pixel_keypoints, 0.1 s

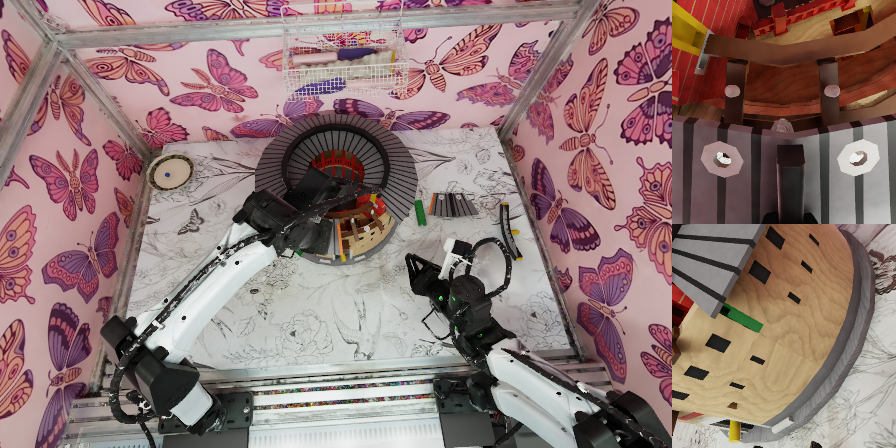R 180 83 789, -43 -59 68, 72 24 66, 19. L -50 28 711, 12 12 99, 97 20 -14, 9. Camera 869, -1 -44 -90

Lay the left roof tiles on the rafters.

R609609500570550497582555503 L468507517484515515475512513
